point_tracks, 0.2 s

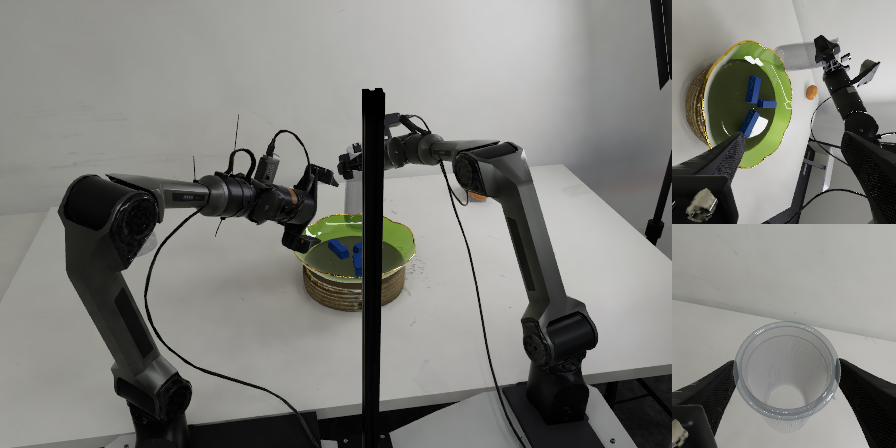R 59 -137 1417, -36 5 93, 90 -23 36, 100. L -26 -24 1128, 47 6 88, 32 -94 -10, 99. Camera 747, -2 -87 -50
0: (384.9, 156.1, 1.305)
1: (338.5, 169.2, 1.395)
2: (385.0, 158.8, 1.439)
10: (286.4, 204.8, 1.022)
11: (332.3, 179.6, 1.122)
12: (311.7, 241.8, 1.134)

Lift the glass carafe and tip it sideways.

0: (385.2, 155.4, 1.305)
1: (338.7, 168.4, 1.395)
2: (385.5, 158.6, 1.438)
10: (284.3, 198.5, 1.025)
11: (329.5, 158.9, 1.109)
12: (314.8, 221.1, 1.145)
